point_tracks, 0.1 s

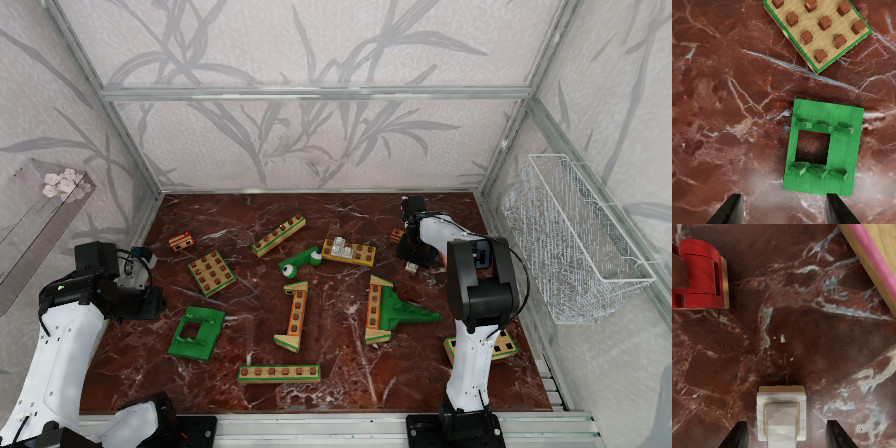R 229 103 997, 14 42 90, 89 34 -30, 43. L -410 179 771, 0 27 96, 100 0 0, 47. Camera 876, -1 -64 -77
0: (418.3, 244.6, 0.889)
1: (404.9, 255.7, 1.006)
2: (425.8, 263.8, 0.987)
10: (120.5, 301.7, 0.655)
11: (167.6, 304.3, 0.771)
12: (137.7, 304.2, 0.771)

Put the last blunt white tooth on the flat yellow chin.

0: (416.9, 246.6, 0.898)
1: (407.3, 260.1, 1.010)
2: (419.3, 264.9, 0.999)
10: (120.6, 301.5, 0.655)
11: (167.7, 304.2, 0.771)
12: (137.7, 304.2, 0.771)
